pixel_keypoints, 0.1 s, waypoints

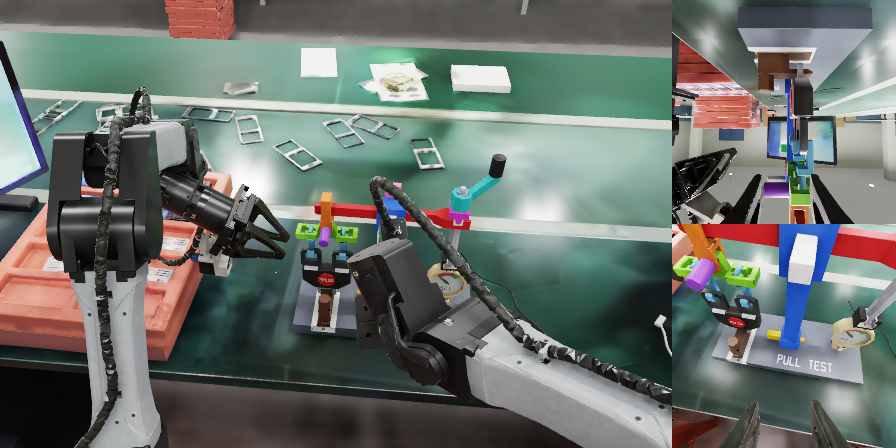R 70 101 756, -4 -8 100, 100 -8 3, 38. L -84 30 866, 86 45 25, 11 -63 77, 36. Camera 730, 0 -76 -64

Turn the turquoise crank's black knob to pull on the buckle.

R596612460550592465599582468 L358471481436505489430546484
